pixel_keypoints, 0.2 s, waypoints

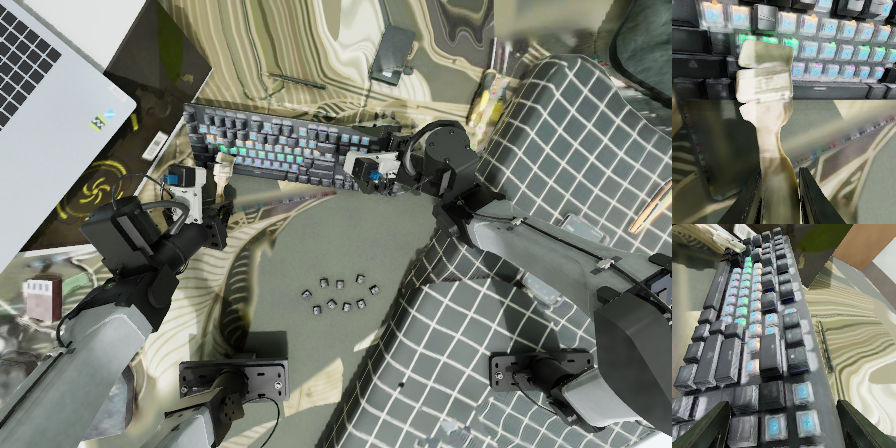R 33 -142 519, -82 -42 38, 22 -85 -47, 75. L -221 -37 534, 25 -56 79, 97 18 -19, 26. Camera 605, 1 3 -100

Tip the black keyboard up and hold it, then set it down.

R576421501513419495523355507 L350522503395468508387466499
